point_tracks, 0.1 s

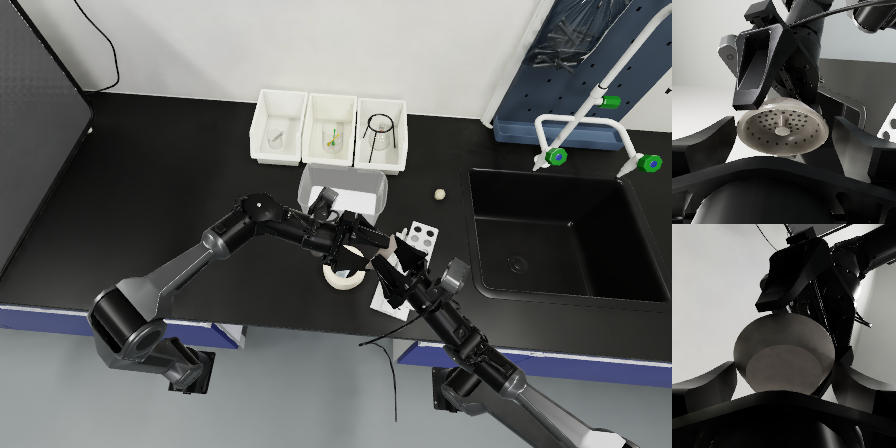R 94 51 645, -64 -77 4, -46 34 -82, 80. L 69 54 649, 96 25 13, -25 54 80, 85. Camera 922, 2 -50 -87
0: (430.2, 303.0, 0.640)
1: (396.3, 241.4, 0.686)
2: (377.5, 263.8, 0.604)
10: (310.1, 237.1, 0.634)
11: (364.5, 266.1, 0.691)
12: (383.6, 239.0, 0.607)

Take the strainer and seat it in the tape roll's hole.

0: (430.2, 302.9, 0.640)
1: (395.9, 241.9, 0.684)
2: (378.0, 263.1, 0.606)
10: (311.9, 233.9, 0.639)
11: (366.0, 262.2, 0.697)
12: (385.0, 235.1, 0.611)
